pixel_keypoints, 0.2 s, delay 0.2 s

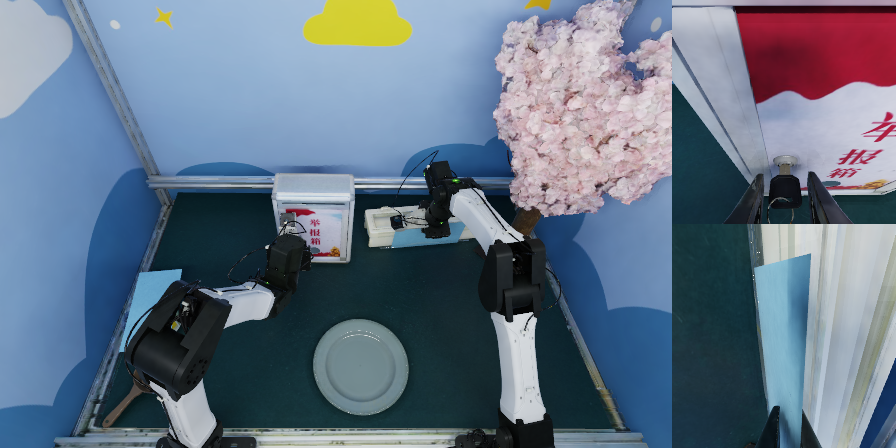R 254 14 1052, -4 35 94, -9 -94 34, 11. L -111 41 953, 0 -47 88, 100 2 1, 32. Camera 895, 1 -64 -76

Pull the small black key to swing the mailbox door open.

R604487487593522484591512483 L452564500465524500448524500
